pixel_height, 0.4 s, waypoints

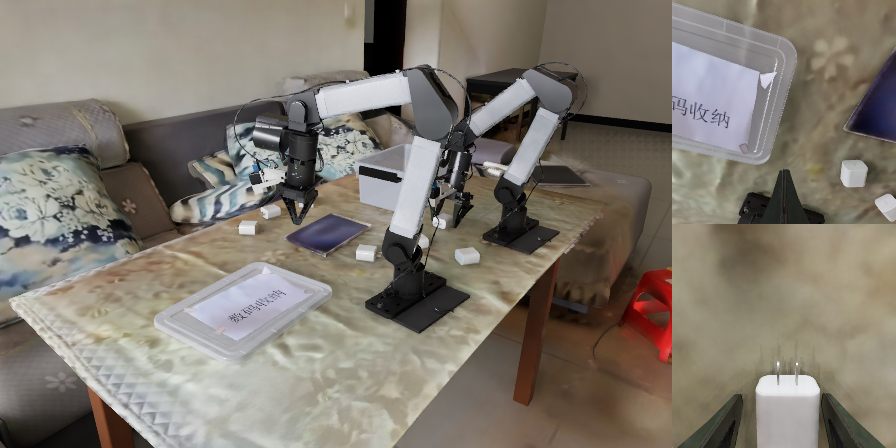R 301 537 1292, -22 95 -23, -71 0 70, 66. L -83 413 1001, -11 99 5, 34 -1 94, 0. Camera 553, 0 39 92, 100 0 0

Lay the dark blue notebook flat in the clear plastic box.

R443205061501499505496 L294225113514506500500
